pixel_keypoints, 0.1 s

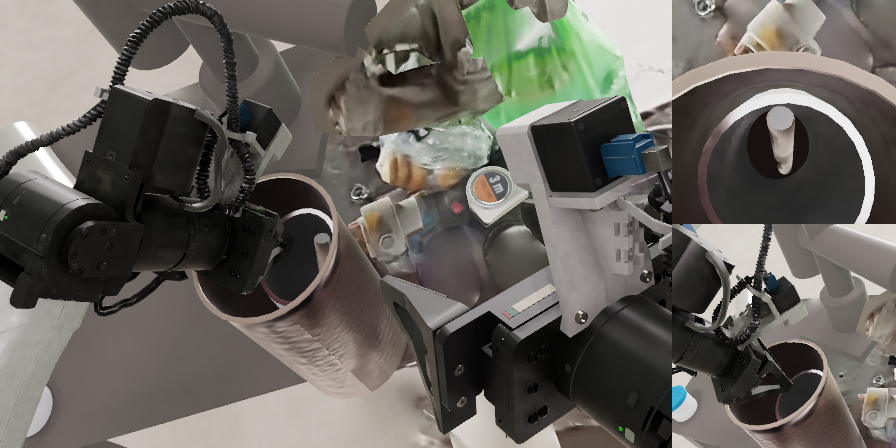R 73 17 394, -52 -42 74, 84 -41 36, 94. L -62 13 675, 48 4 87, 81 35 -47, 31. Camera 846, -30 -45 -84

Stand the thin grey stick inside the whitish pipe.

R822742501549618500712483500 L280549405416538411366504418
